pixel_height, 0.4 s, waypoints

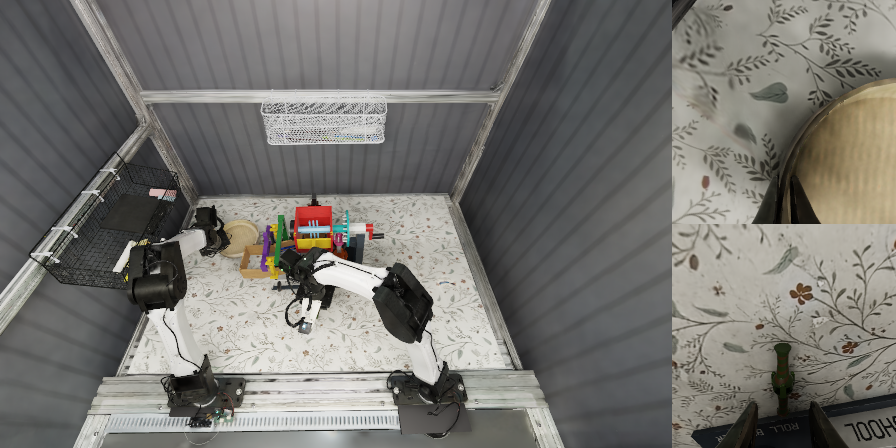R -65 826 344, -1 100 0, -97 -1 24, 36. L -464 870 599, -26 86 44, 85 -2 53, 6. Camera 894, -1 78 63, 100 1 0

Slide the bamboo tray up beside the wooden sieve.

R317304067500499500499 L217247027497503499494
